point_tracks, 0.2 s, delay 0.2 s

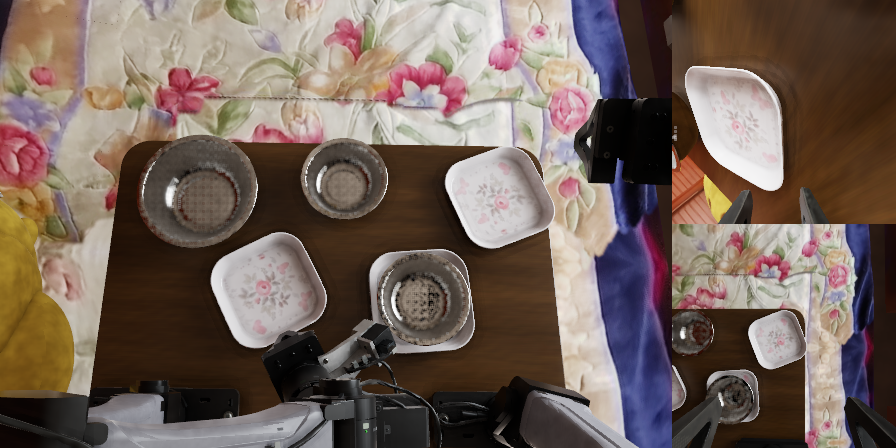R 278 -78 474, -2 -19 98, 100 3 3, 92. L -55 163 661, -24 -21 95, 37 88 29, 35. Camera 747, 1 -27 -96
0: (736.5, 146.4, 0.357)
1: (574.9, 138.4, 0.473)
2: (692.7, 143.1, 0.476)
10: (311.7, 399.2, 0.547)
11: (301.5, 366.6, 0.669)
12: (284.8, 332.2, 0.653)

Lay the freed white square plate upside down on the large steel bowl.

0: (736.6, 146.5, 0.357)
1: (574.9, 138.4, 0.472)
2: (692.7, 143.1, 0.476)
10: (309.7, 382.2, 0.584)
11: (301.0, 354.7, 0.706)
12: (284.4, 321.2, 0.690)
